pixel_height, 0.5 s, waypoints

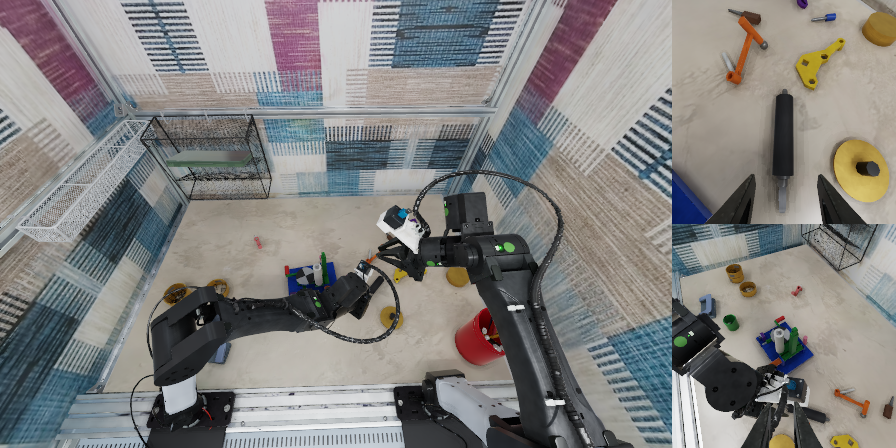R 97 473 298, -76 55 34, 41 2 91, 15. L 76 721 313, 53 67 51, 77 -13 -63, 45. Camera 794, -1 78 62, 100 1 0

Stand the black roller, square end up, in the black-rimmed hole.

R382253321500500500501 L365294050496503505501
